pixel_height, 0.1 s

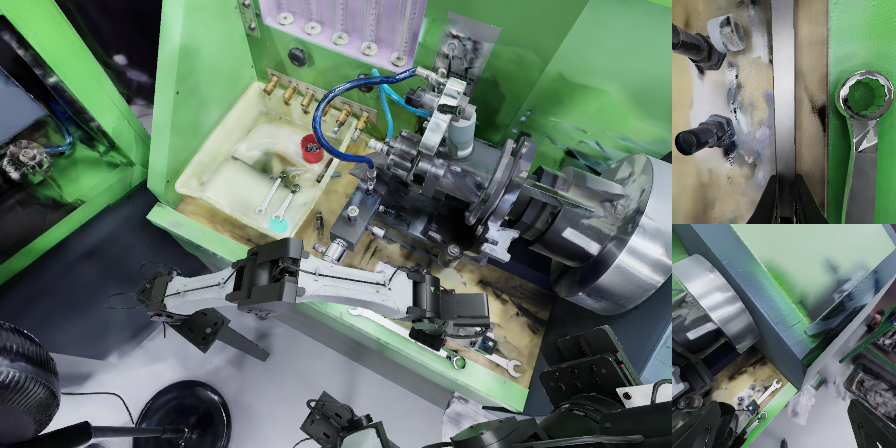R 286 403 0, 77 59 26, 32 0 -95, 95. L 219 836 132, 33 94 -4, -48 13 -87, 14. Camera 853, 0 91 41, 100 0 0

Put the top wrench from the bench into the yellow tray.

R635397450 L440329020499500499486
